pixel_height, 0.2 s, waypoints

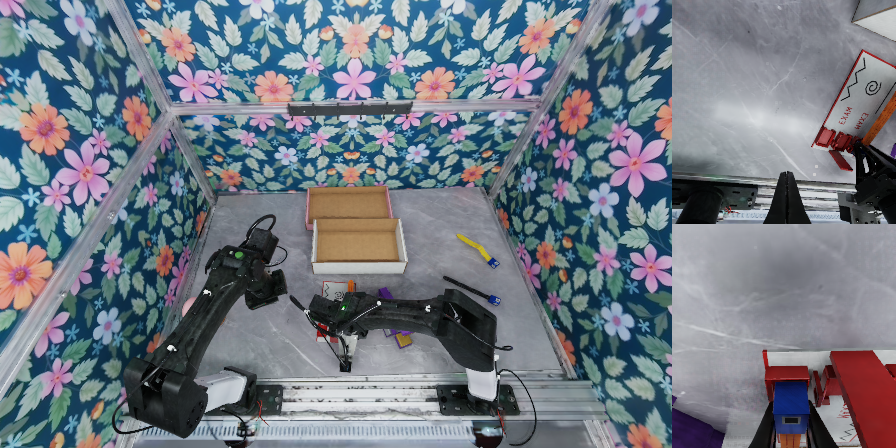R 23 880 287, 1 97 23, -100 0 8, 21. L -175 749 325, 14 98 11, 95 -17 28, 0. Camera 910, -1 79 61, 100 2 0

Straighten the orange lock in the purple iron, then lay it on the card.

R348328025500503501479 L275298161500499501500
